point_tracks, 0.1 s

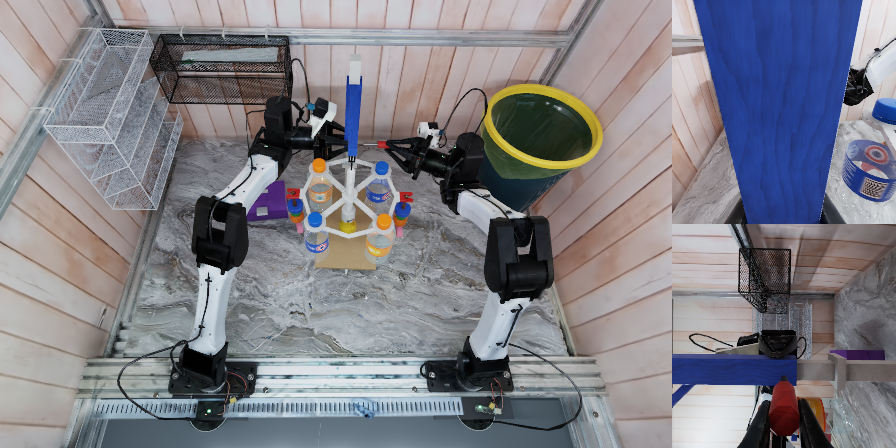R 135 -190 905, -90 -38 21, -1 50 87, 16. L 36 -205 900, 100 5 0, -4 86 -51, 32. Camera 947, 1 -50 -86
0: (437.5, 163.8, 0.881)
1: (391.9, 141.9, 0.890)
2: (389.9, 151.9, 0.921)
10: (301.9, 138.2, 0.901)
11: (350.5, 148.6, 0.887)
12: (351.0, 132.8, 0.913)

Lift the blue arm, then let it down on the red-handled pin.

0: (437.5, 163.8, 0.881)
1: (391.5, 144.2, 0.897)
2: (390.3, 149.7, 0.914)
10: (299.1, 129.1, 0.861)
11: (350.2, 137.4, 0.849)
12: (350.3, 122.8, 0.871)
